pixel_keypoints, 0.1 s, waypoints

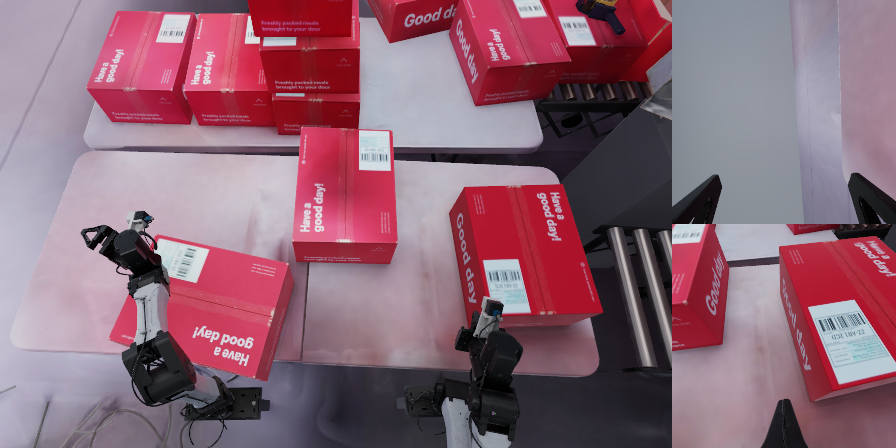R 337 223 959, 15 -51 85, 98 17 -6, 0. L -627 44 1049, -90 -29 33, 16 47 87, 94. Camera 1248, 1 -42 -91

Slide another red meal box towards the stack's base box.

R647696500634636500643638500 L291549503272549503238520497
